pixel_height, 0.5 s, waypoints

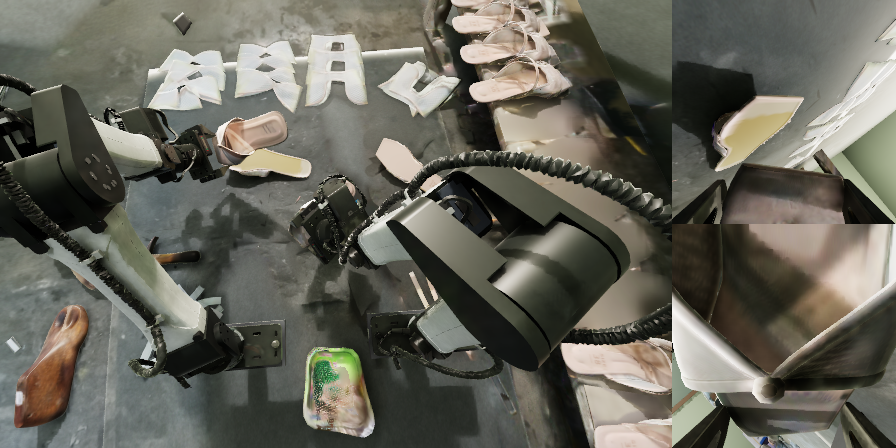R -53 600 162, -61 77 19, 52 58 -63, 78. L -285 624 388, 31 73 61, -32 -52 79, 79. Camera 745, 4 95 30, 100 -4 0

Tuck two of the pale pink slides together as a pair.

R267242274526450567474 L227084247577547481473
